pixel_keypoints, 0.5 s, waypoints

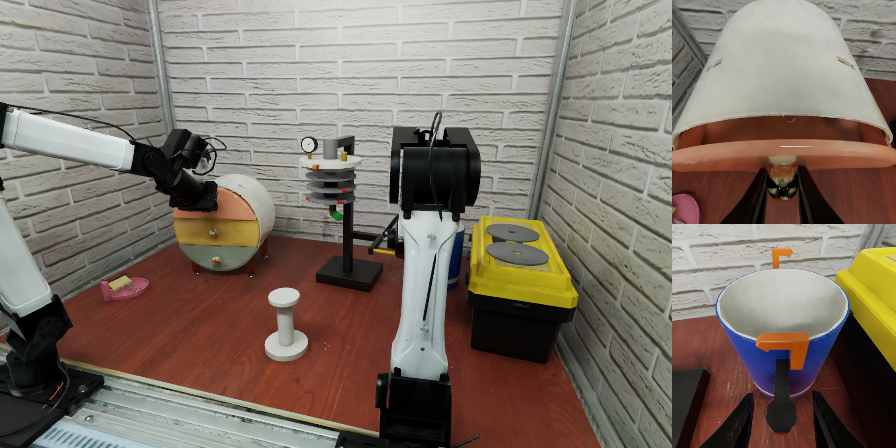R 219 62 859, 42 14 90, 89 15 -44, 45. L -318 -44 906, 9 28 96, 99 4 -11, 24. Camera 462, 0 -95 -32

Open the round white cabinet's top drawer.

R581532500 L331460419364489430350488428
